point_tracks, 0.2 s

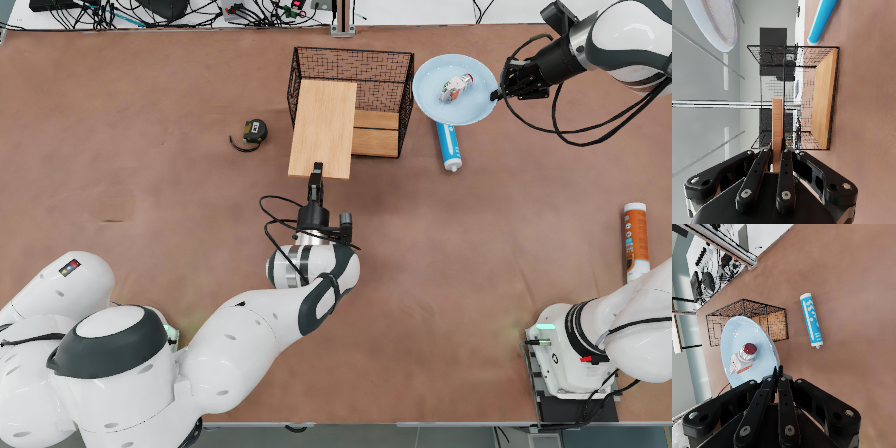R 344 -275 859, -52 20 83, 84 32 44, 4. L -43 -137 993, 7 -93 37, 1 37 93, 13. Camera 1038, -1 -35 -94
0: (550.8, 66.0, 0.760)
1: (493.1, 93.1, 0.854)
2: (500.5, 98.3, 0.865)
10: (314.0, 213.2, 0.949)
11: (318.8, 172.1, 1.009)
12: (318.1, 165.3, 0.978)

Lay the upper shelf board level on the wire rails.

0: (550.7, 66.1, 0.759)
1: (493.6, 93.6, 0.855)
2: (499.8, 98.0, 0.864)
10: (314.8, 212.7, 0.939)
11: (319.8, 169.3, 0.990)
12: (319.4, 165.3, 0.971)
